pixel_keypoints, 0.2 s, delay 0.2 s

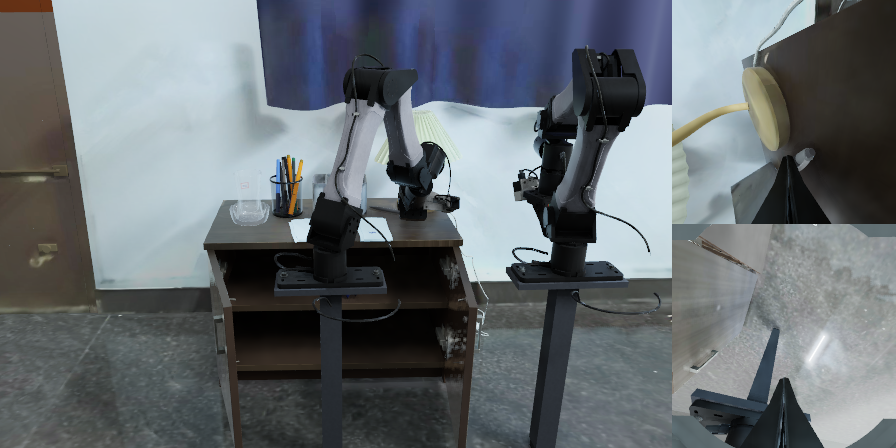R 457 16 1280, 0 94 34, 93 -13 35, 0. L 187 -39 1523, -2 26 97, -6 96 -26, 0. Camera 691, -1 -94 -35

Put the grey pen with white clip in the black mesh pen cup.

R717431500706512500713510500 L578466501571493500571482501
